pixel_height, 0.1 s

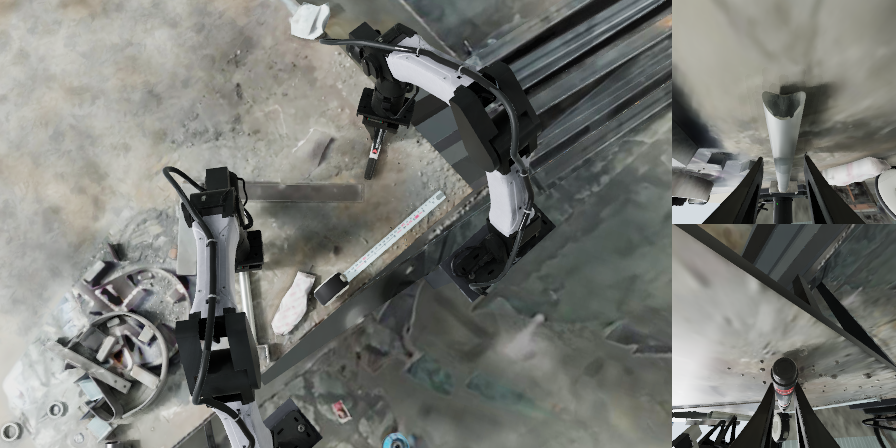R 91 1193 385, -8 94 -34, 97 -1 -25, 17. L -172 1188 120, 5 96 -28, 99 -1 15, 40. Camera 1210, 0 99 17, 100 0 0

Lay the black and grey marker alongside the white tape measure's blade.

R379131046506501505483 L240265051509501502505
